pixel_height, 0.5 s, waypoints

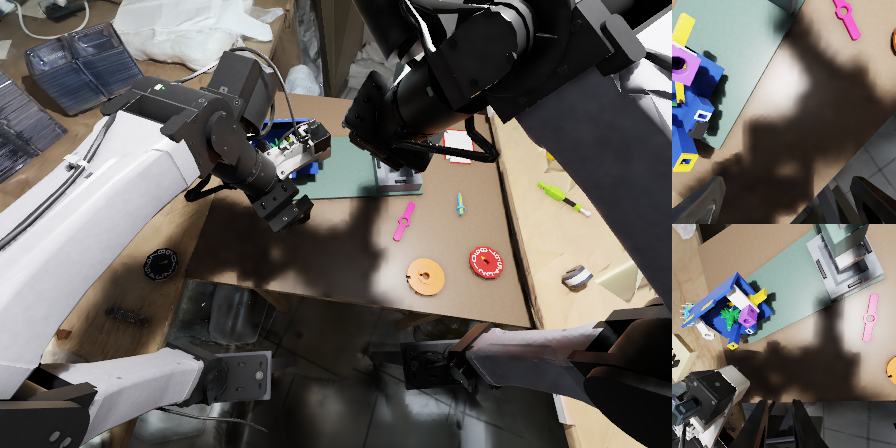R 51 306 254, -21 89 41, 86 37 -35, 19. L -73 426 240, 31 93 18, 56 -2 -83, 92. Camera 599, 1 91 41, 100 -1 0

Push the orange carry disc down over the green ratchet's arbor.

R415123334509484496501 L324205164502520504501
